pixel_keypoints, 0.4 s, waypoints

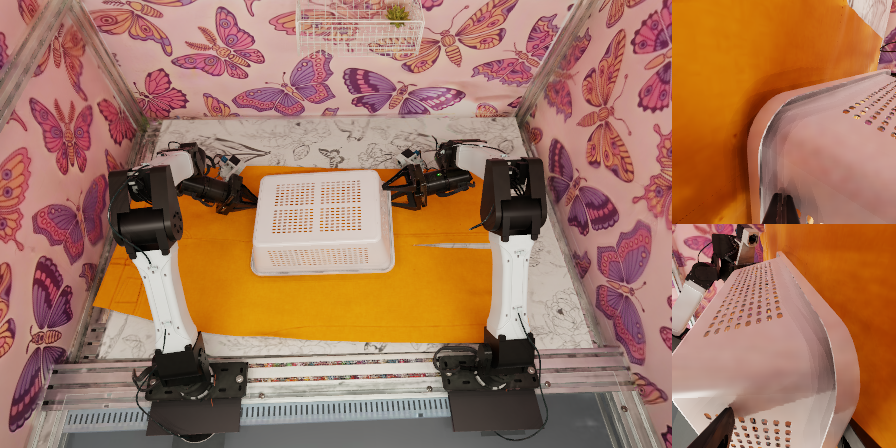R 132 -74 955, -97 24 11, 22 49 84, 66. L -206 -55 991, 81 24 53, 58 -42 -70, 0. Camera 871, 1 -50 -87

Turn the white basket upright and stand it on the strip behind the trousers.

R601437497552441501555466494 L376448499422465501418470501
